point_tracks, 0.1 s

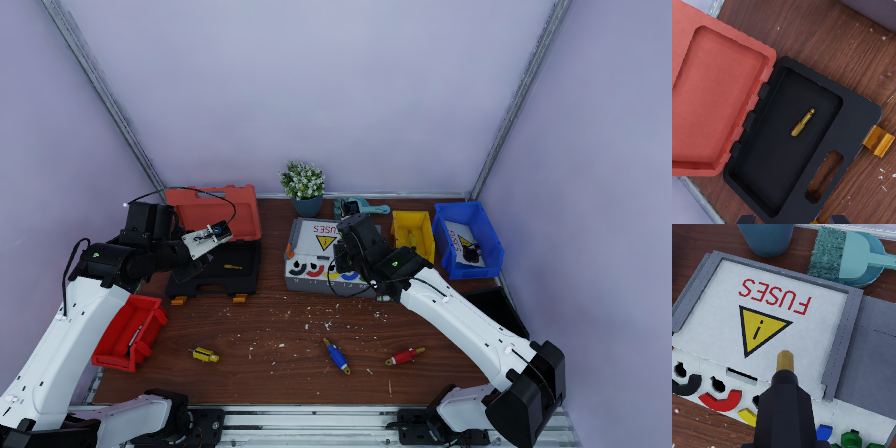R 30 55 759, -22 -14 97, 97 -16 19, 26. L -302 63 730, 17 1 99, 49 86 -10, 33. Camera 877, -1 -64 -77
0: (363.7, 259.7, 0.643)
1: (339.4, 248.7, 0.754)
2: (357.8, 245.4, 0.763)
10: (168.5, 256.1, 0.611)
11: (209.6, 261.8, 0.727)
12: (199.1, 241.6, 0.732)

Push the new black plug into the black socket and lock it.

0: (357.5, 261.1, 0.647)
1: (339.5, 252.5, 0.763)
2: (352.9, 247.9, 0.767)
10: (156.3, 261.5, 0.588)
11: (198.8, 265.8, 0.705)
12: (186.7, 245.2, 0.709)
